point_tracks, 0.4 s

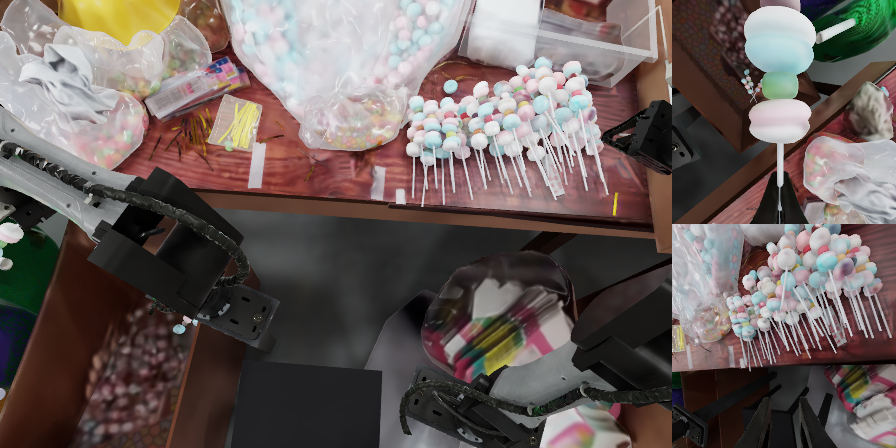R 381 -114 652, -28 -18 94, 88 34 33, 22. L -419 -21 674, -28 32 91, -73 -68 1, 3. Camera 814, 0 -34 -94
0: (705.8, 142.3, 0.539)
1: (606.0, 134.2, 0.645)
2: (627.0, 146.6, 0.659)
10: (8.5, 173.8, 0.565)
11: (31.7, 203.4, 0.674)
12: (43.4, 214.4, 0.674)

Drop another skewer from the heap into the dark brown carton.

0: (705.7, 142.1, 0.540)
1: (605.9, 134.1, 0.646)
2: (626.9, 146.4, 0.659)
10: (12.3, 177.2, 0.565)
11: (35.7, 207.4, 0.674)
12: (46.9, 217.6, 0.673)
